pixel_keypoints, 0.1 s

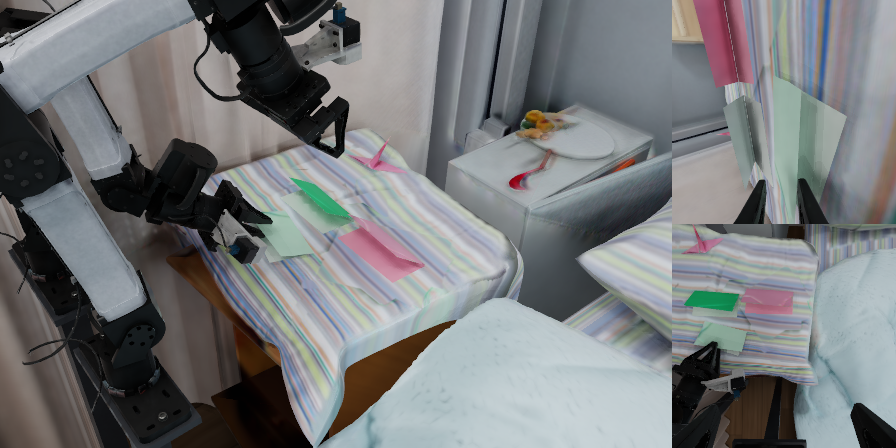R -31 -112 818, 35 52 78, 63 48 -61, 95. L -124 4 1123, 75 20 63, -48 82 31, 25. Camera 716, 0 -80 -61

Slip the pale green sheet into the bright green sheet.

L364483502420521501431492503
